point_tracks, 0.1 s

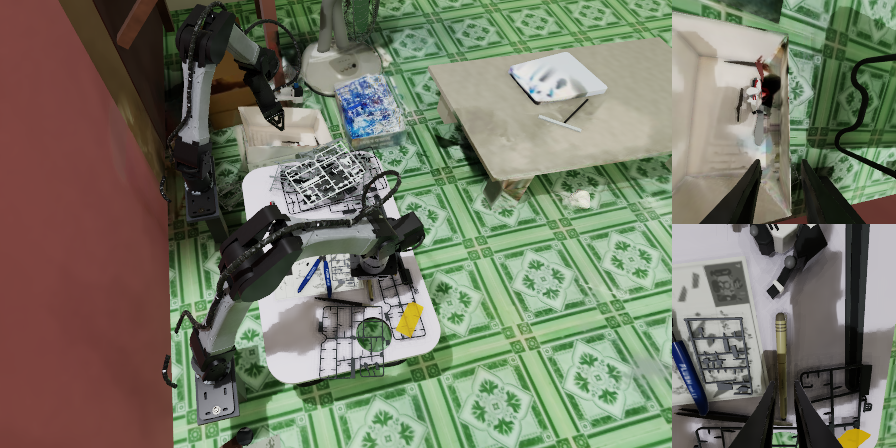R 81 114 1029, 1 37 93, 100 -6 1, 20. L -183 -322 1409, 32 62 72, 34 63 -70, 41. Camera 1223, 0 -53 -85
0: (374.3, 256.9, 0.918)
1: (361.9, 272.9, 1.029)
2: (379.0, 271.9, 1.029)
10: (263.3, 93.3, 1.323)
11: (282.0, 128.8, 1.388)
12: (277.2, 119.9, 1.431)

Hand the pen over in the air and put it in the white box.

0: (373.5, 257.8, 0.927)
1: (361.6, 273.3, 1.039)
2: (378.7, 272.1, 1.039)
10: (263.3, 93.3, 1.323)
11: (282.0, 128.9, 1.388)
12: (277.1, 119.8, 1.431)
